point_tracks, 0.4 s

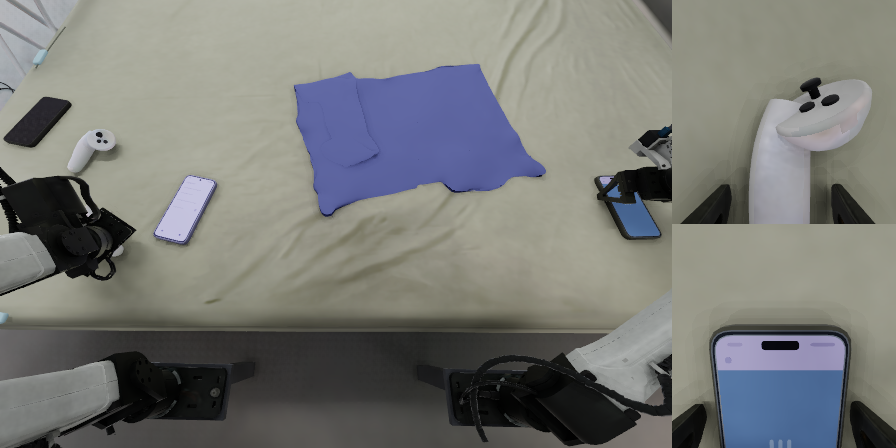R 649 -65 601, -2 18 98, 100 -2 3, 94. L -477 34 543, -54 2 84, 53 -76 36, 65. Camera 531, 0 -42 -91
0: (696.4, 176.4, 0.483)
1: (599.8, 195.6, 0.600)
2: (649.0, 194.9, 0.603)
10: (87.5, 243.1, 0.443)
11: (118.9, 224.6, 0.559)
12: (83.2, 257.5, 0.528)

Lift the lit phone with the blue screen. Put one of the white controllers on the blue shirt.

0: (696.7, 177.0, 0.483)
1: (611.5, 195.9, 0.600)
2: (637.2, 195.7, 0.602)
10: (87.5, 243.0, 0.443)
11: (106.8, 235.7, 0.548)
12: (96.2, 245.5, 0.539)
